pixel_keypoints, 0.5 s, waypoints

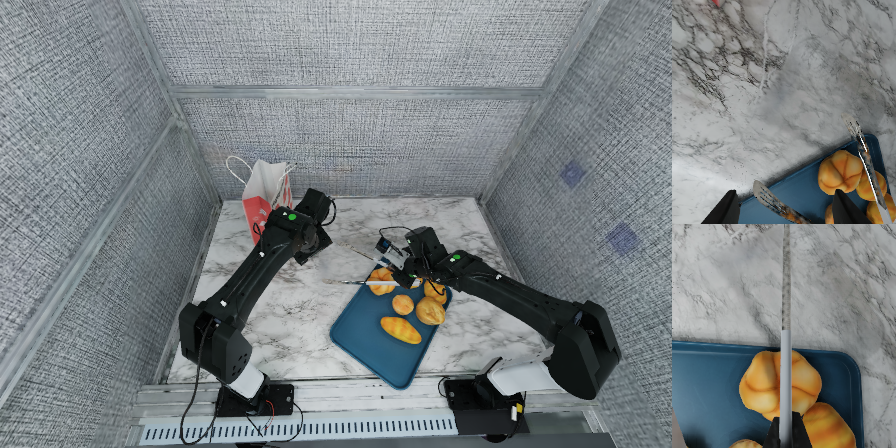R 163 130 836, -44 15 89, 54 -74 39, 6. L -65 67 785, 6 26 96, 80 -59 11, 56. Camera 881, 1 -64 -77

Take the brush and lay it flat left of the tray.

R569591414540581433544573426 L481518483499530479481555473
